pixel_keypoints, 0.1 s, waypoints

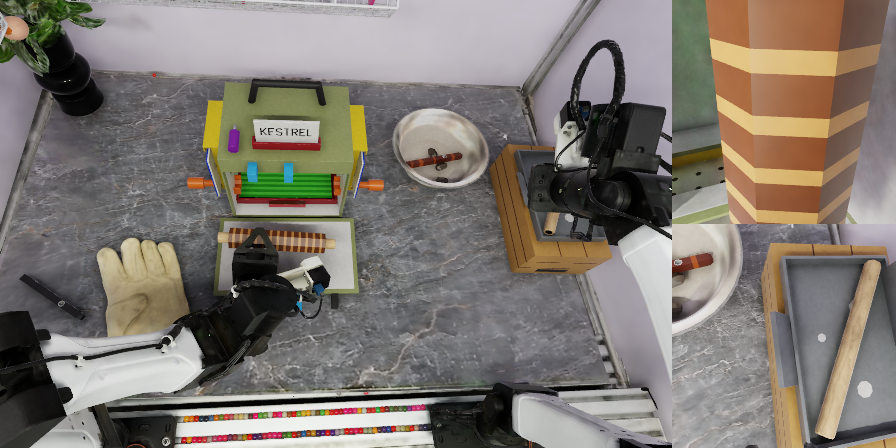R 335 -61 633, 17 -16 97, 99 4 -16, 18. L -129 30 681, -5 -71 70, -15 70 70, 34. Camera 734, 9 -44 -89

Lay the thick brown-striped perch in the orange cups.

R744451500698442500724443500 L425590526438504493438493526
